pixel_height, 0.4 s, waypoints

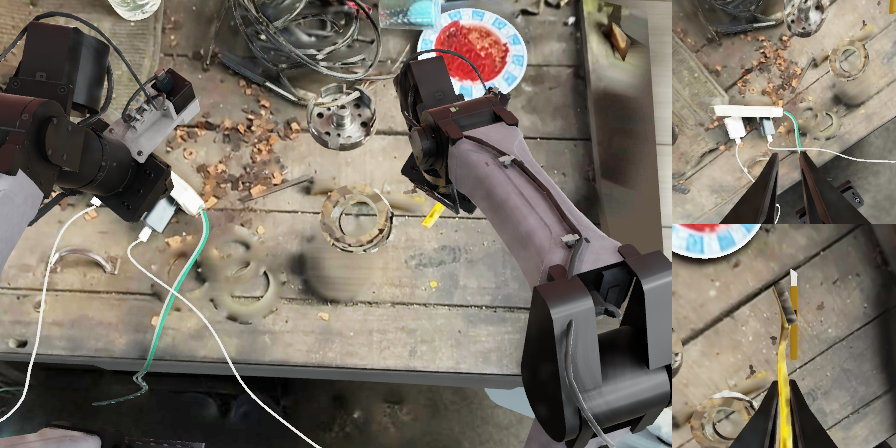R 158 741 332, 25 94 24, 81 -7 -58, 13. L -203 620 280, 21 94 26, 79 -1 -62, 24. Camera 811, 0 94 35, 100 0 0

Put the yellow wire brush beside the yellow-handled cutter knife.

R457160037502499505487 L156182191500500500501
